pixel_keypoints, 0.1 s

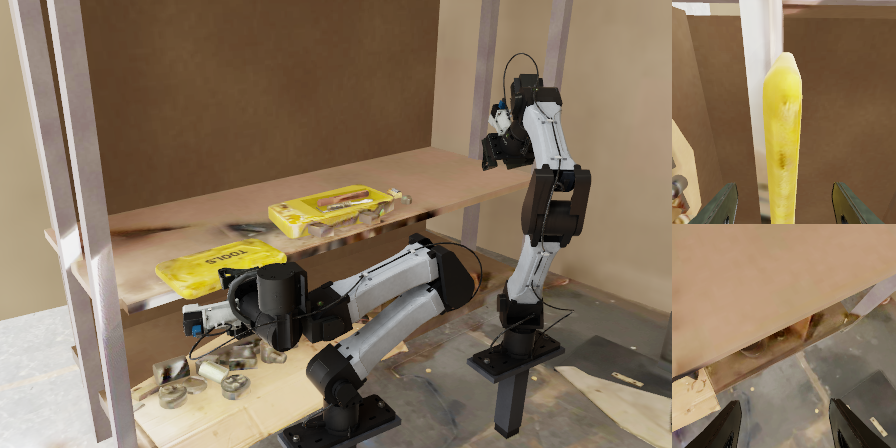R 374 -136 1367, -13 42 90, 98 -7 17, 59. L -192 112 1032, -62 -29 73, -1 -93 -38, 61. Camera 932, 0 -93 -37

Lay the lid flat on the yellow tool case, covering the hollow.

R683367494646410497681407495 L427637500389562499393627501
